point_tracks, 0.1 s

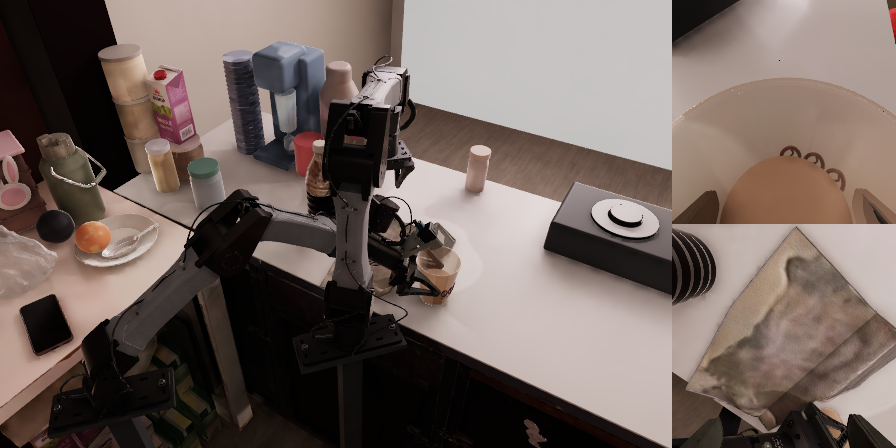R 101 -86 1145, 0 75 66, 97 -15 17, 70. L 209 114 1091, 89 46 6, -25 60 -76, 79. Camera 837, -2 -77 -63
0: (385.1, 137.9, 1.066)
1: (362.0, 187.9, 1.137)
2: (401.4, 182.2, 1.153)
10: (385.4, 252.4, 1.084)
11: (433.5, 294.9, 1.053)
12: (438.5, 262.9, 1.129)

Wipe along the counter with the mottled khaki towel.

0: (385.1, 137.9, 1.066)
1: (362.0, 187.9, 1.137)
2: (401.5, 182.1, 1.153)
10: (385.0, 240.9, 1.062)
11: (434.5, 283.4, 1.032)
12: (439.4, 251.4, 1.107)
